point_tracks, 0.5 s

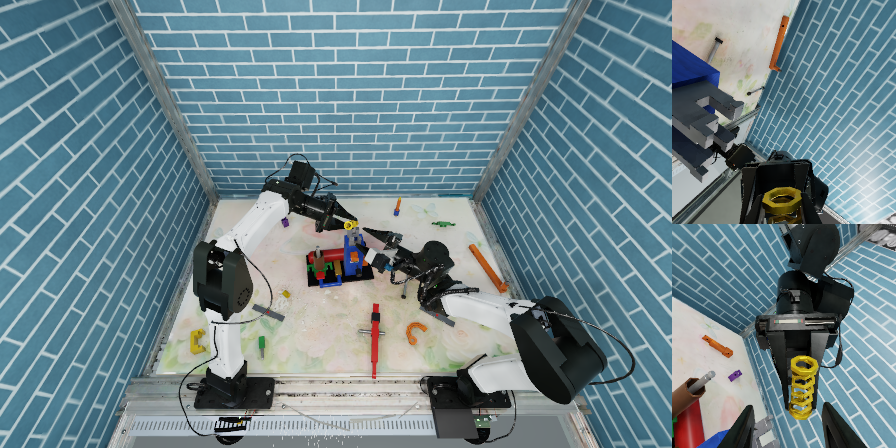R 72 38 725, -85 -46 25, 39 -88 -28, 43. L 42 -5 768, 92 33 23, 39 -86 -33, 22. Camera 861, -1 -64 -77
0: (404.7, 260.6, 0.695)
1: (358.2, 248.5, 0.734)
2: (368.1, 227.9, 0.716)
10: (310.9, 207.5, 0.740)
11: (354.2, 215.6, 0.761)
12: (348.0, 228.6, 0.775)

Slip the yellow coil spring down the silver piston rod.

0: (396.4, 250.8, 0.694)
1: (350.4, 238.7, 0.733)
2: (360.5, 217.8, 0.715)
10: (310.7, 207.5, 0.739)
11: (353.5, 216.7, 0.762)
12: (348.2, 227.6, 0.774)
